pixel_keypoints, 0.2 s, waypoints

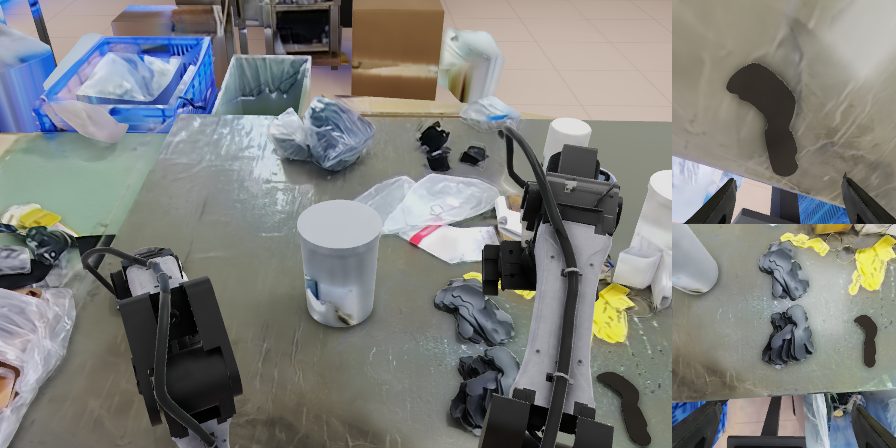R 259 90 801, 7 43 90, 99 4 -10, 92. L -249 264 947, 2 80 60, 91 -27 33, 74. Camera 856, 0 -80 -59

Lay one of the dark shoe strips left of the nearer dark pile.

L328678510368739508314771506
